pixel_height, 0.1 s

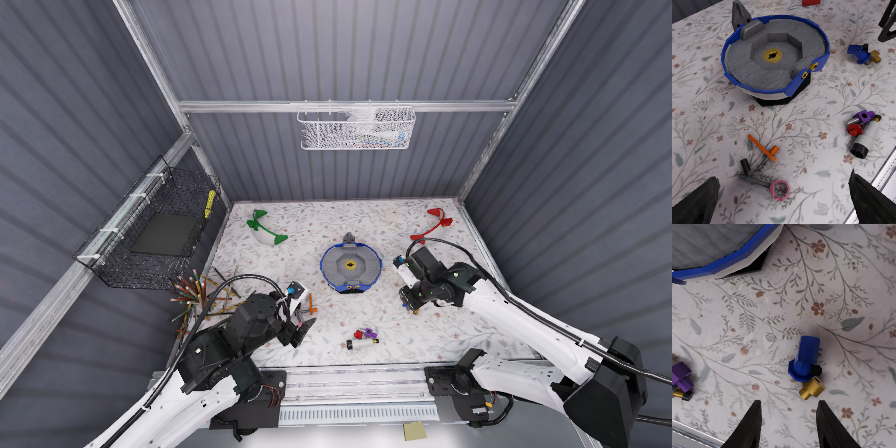R 223 685 276, -13 96 26, 87 -2 49, 39. L -101 614 210, 53 63 57, 73 0 -68, 89. Camera 792, -1 77 64, 100 1 0

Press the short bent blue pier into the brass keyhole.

R407292097484510496499 L300309177500500500501
